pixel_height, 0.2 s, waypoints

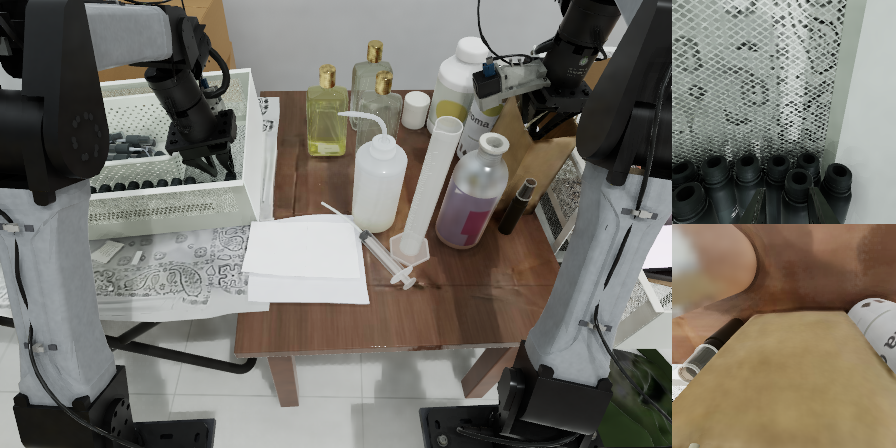R 304 403 504, -5 100 -3, -5 3 100, 23. L -177 499 508, 20 98 4, 98 -20 8, 27. Camera 554, 2 78 62, 100 -2 0

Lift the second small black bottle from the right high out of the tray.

R532139138496501497489 L226171049498500501501
